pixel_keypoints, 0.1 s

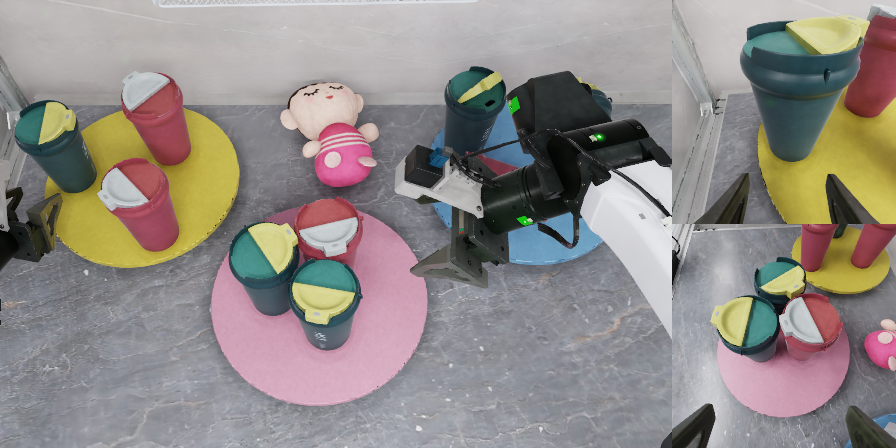R 97 10 727, -72 29 63, 10 -85 51, 93. L -428 -36 927, 22 -64 74, 98 16 -14, 60. Camera 866, -2 -51 -86

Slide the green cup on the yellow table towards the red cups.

R682462500585583498588449501 L153546498231468496177452497
